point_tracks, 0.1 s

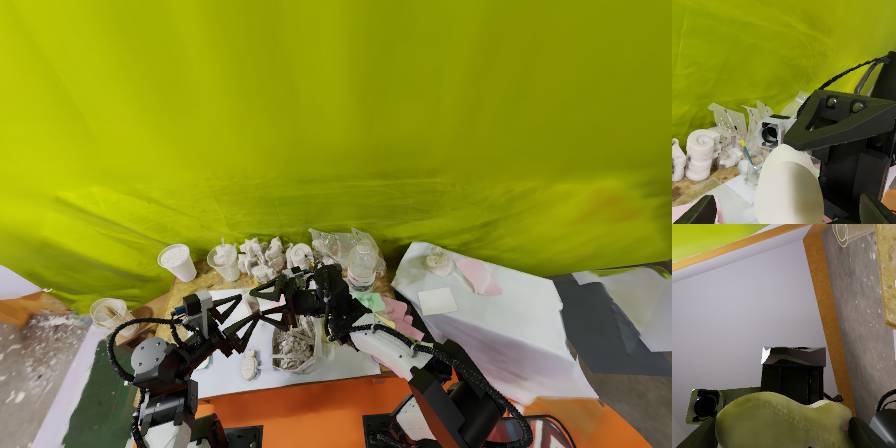R -177 183 645, -100 5 5, 7 85 53, 72. L -202 188 633, 69 -56 45, 68 29 -67, 82. Camera 862, -1 -65 -76
0: (310.9, 302.0, 0.639)
1: (254.5, 289.4, 0.621)
2: (263.1, 317.4, 0.669)
10: (197.0, 348.4, 0.579)
11: (257.0, 319.5, 0.599)
12: (236.0, 297.1, 0.667)

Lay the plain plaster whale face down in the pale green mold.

0: (310.9, 302.0, 0.639)
1: (254.8, 290.5, 0.623)
2: (262.8, 316.4, 0.668)
10: (196.8, 348.1, 0.578)
11: (255.4, 317.7, 0.602)
12: (236.9, 297.8, 0.661)
